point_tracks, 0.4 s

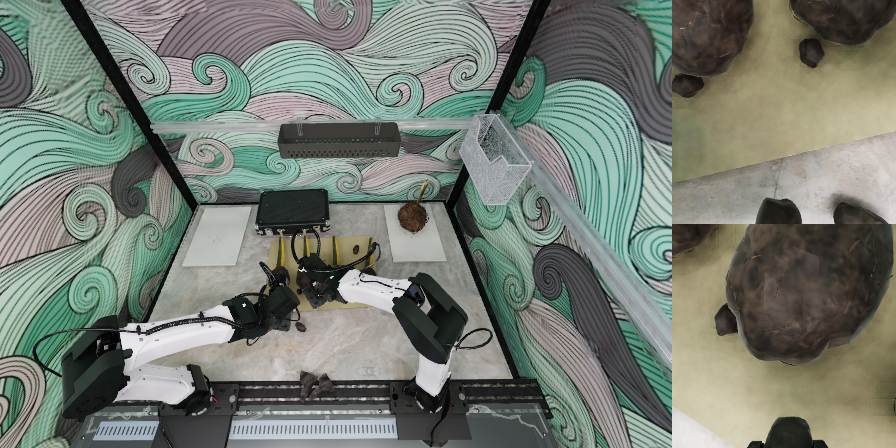R -62 219 883, -28 30 91, 79 -46 40, 19. L -164 263 826, 9 16 98, 99 11 -11, 20. Camera 880, -1 -65 -76
0: (326.0, 289.1, 0.774)
1: (311.6, 295.8, 0.876)
2: (321.7, 288.9, 0.891)
10: (268.1, 318.7, 0.708)
11: (287.8, 312.7, 0.824)
12: (275.1, 310.7, 0.828)

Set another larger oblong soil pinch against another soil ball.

0: (324.2, 289.9, 0.797)
1: (311.4, 295.9, 0.900)
2: (320.0, 290.1, 0.914)
10: (268.1, 318.7, 0.708)
11: (286.9, 312.5, 0.824)
12: (275.9, 310.8, 0.828)
